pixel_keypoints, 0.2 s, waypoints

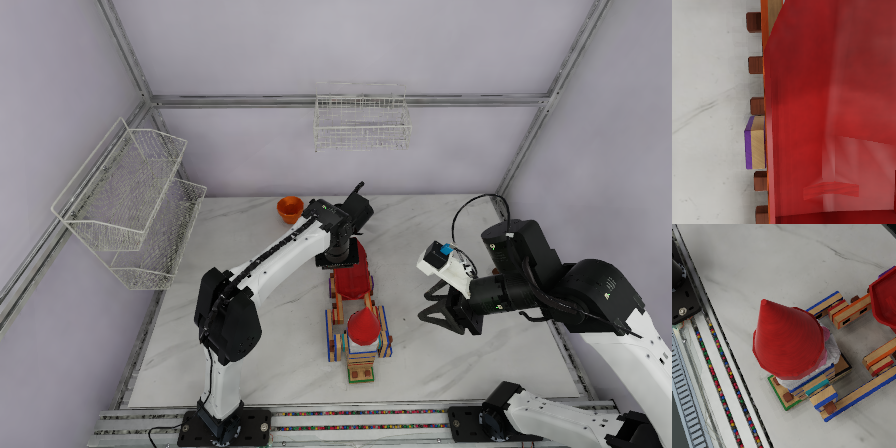R 164 147 582, -69 32 65, 42 -56 72, 44. L 3 101 834, 2 42 91, 100 -7 1, 30. Camera 878, 0 -65 -76

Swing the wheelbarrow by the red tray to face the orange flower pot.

R658604500587645496595602503 L500539522507563519492564517
